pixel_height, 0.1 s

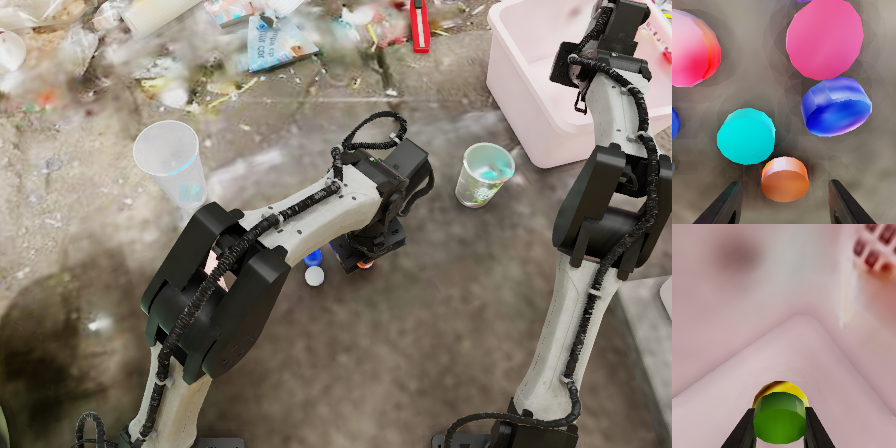R 430 749 653, 21 70 68, 96 -1 -29, 29. L 48 791 309, 3 100 3, 88 -4 47, 52. Camera 817, 0 91 41, 100 0 0

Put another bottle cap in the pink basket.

R577063071501500500511 L364256014498500502468
